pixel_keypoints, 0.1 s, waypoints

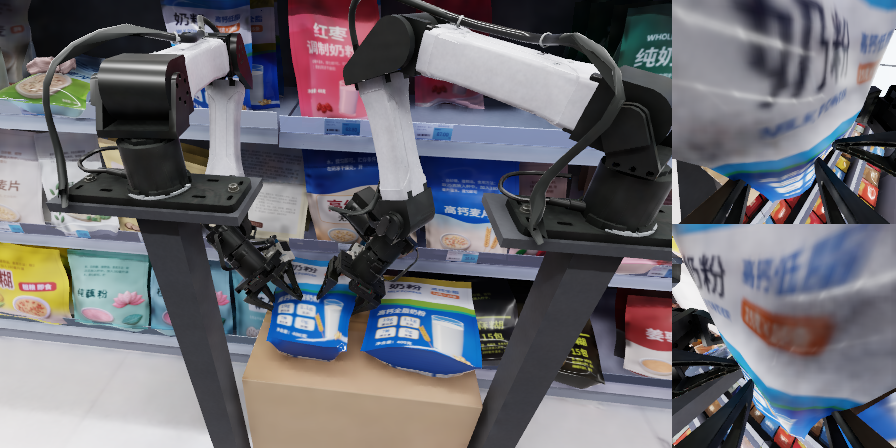R -1 152 722, -57 72 40, 82 52 24, 64. L -98 153 738, 67 73 16, 70 -53 -47, 60. Camera 282, 1 -83 -56

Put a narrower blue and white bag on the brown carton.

R528543502472588495503618499 L412548487471590479451621477
